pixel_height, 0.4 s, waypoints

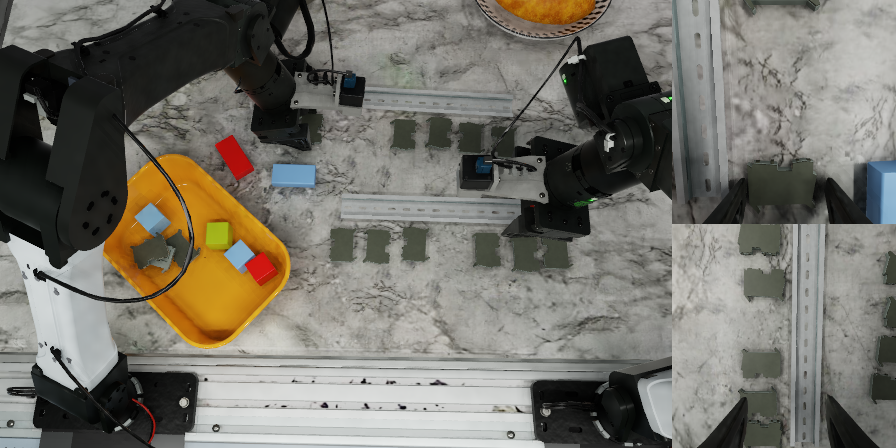R 175 631 217, -39 92 2, 5 0 100, 54. L -78 697 368, 33 94 -4, -10 -1 -99, 55. Camera 712, -5 95 30, 100 5 0

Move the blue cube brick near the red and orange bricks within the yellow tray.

R510209081500500500499 L294109064501500500499
